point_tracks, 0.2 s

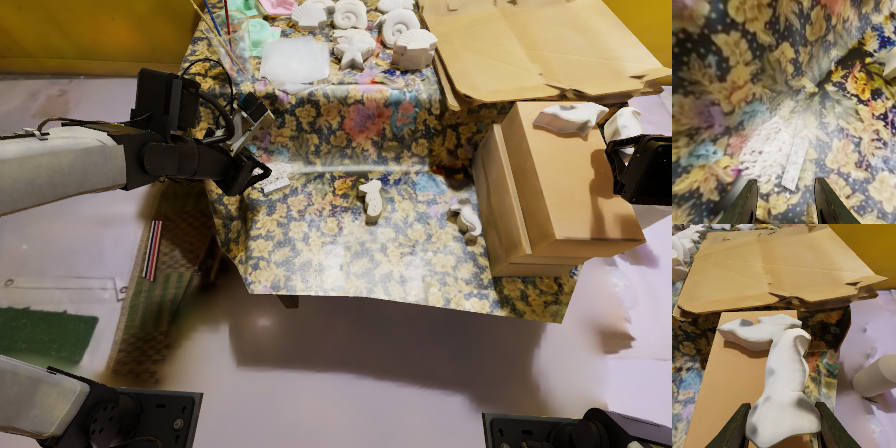R 366 -91 406, 8 -51 86, 100 5 -7, 44. L -137 -102 585, 50 -7 86, 69 64 -35, 40. Camera 551, -3 -44 -90
0: (724.8, 191.6, 0.303)
1: (607.0, 149.0, 0.408)
2: (662.0, 150.8, 0.403)
10: (200.5, 159.2, 0.481)
11: (268.8, 176.1, 0.574)
12: (248.5, 156.6, 0.595)

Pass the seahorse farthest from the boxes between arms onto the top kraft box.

0: (693.9, 200.2, 0.331)
1: (590.0, 161.8, 0.437)
2: (635.5, 162.7, 0.434)
10: (192.0, 166.0, 0.510)
11: (265.3, 185.9, 0.583)
12: (254.5, 161.6, 0.607)
